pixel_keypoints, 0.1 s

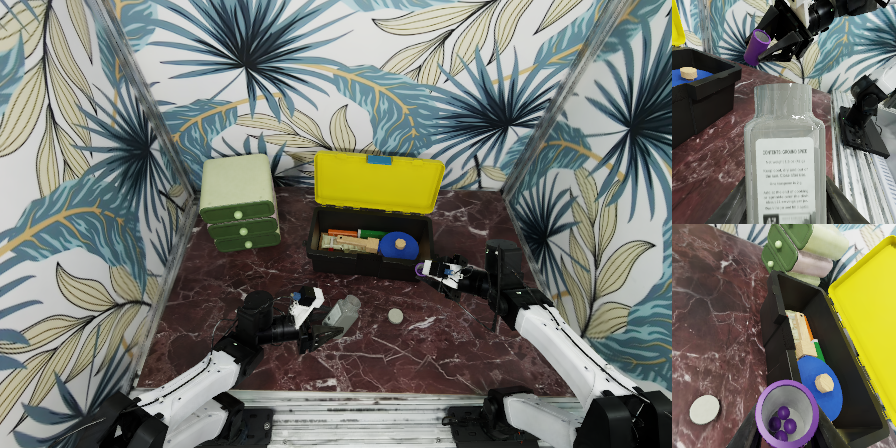R 215 114 807, -77 -11 63, 26 -95 15, 32. L -3 224 757, 96 -3 29, 25 59 -76, 45. Camera 904, 1 -61 -79

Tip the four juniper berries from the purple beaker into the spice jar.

R631580449580576468581563461 L456652483512648470510638428
